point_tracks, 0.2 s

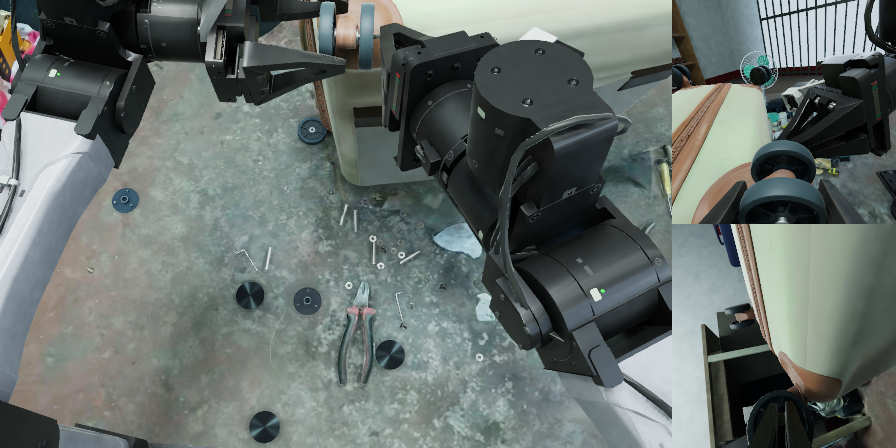R 47 -144 469, -35 -75 56, 2 59 80, 8. L -4 -150 469, 100 5 0, -5 97 -24, 52. Camera 913, 0 -34 -94
0: (467.9, 144.5, 0.402)
1: (396.7, 26.5, 0.458)
2: (394.4, 56.2, 0.480)
10: (178.6, 25.8, 0.469)
11: (328.1, 75.0, 0.460)
12: (332.9, -6.3, 0.477)

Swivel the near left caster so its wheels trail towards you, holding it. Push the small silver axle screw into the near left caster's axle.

0: (466.6, 144.2, 0.401)
1: (391.9, 30.6, 0.459)
2: (390.3, 53.0, 0.476)
10: (178.1, 24.8, 0.470)
11: (327.5, 70.4, 0.462)
12: (332.1, -3.5, 0.477)
